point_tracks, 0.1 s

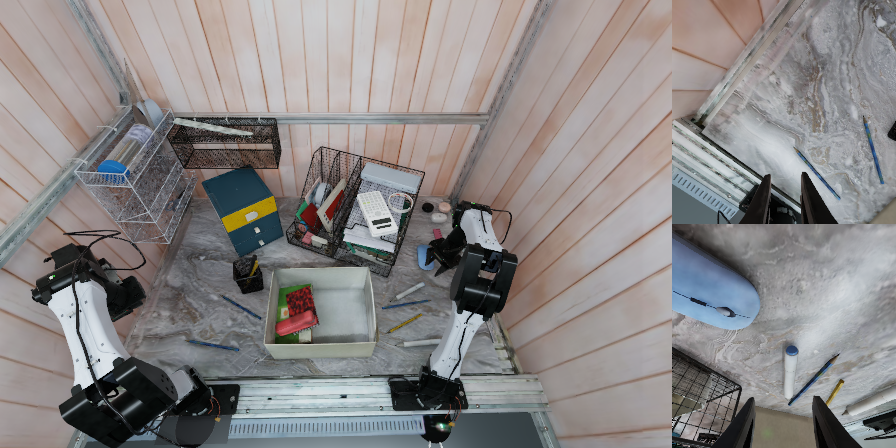R 318 144 916, -27 69 67, 47 71 -53, 42. L -514 208 716, -16 43 89, 77 -51 39, 22. Camera 886, 0 -63 -77
0: (453.7, 244.7, 0.835)
1: (427.3, 260.8, 0.932)
2: (439.7, 275.9, 0.899)
10: (108.2, 295.6, 0.609)
11: (142.9, 300.3, 0.724)
12: (125.5, 310.6, 0.707)

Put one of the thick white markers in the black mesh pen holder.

0: (453.7, 246.7, 0.834)
1: (426.8, 264.0, 0.927)
2: (439.3, 278.9, 0.892)
10: (107.4, 296.7, 0.605)
11: (142.3, 302.6, 0.718)
12: (124.7, 313.0, 0.701)
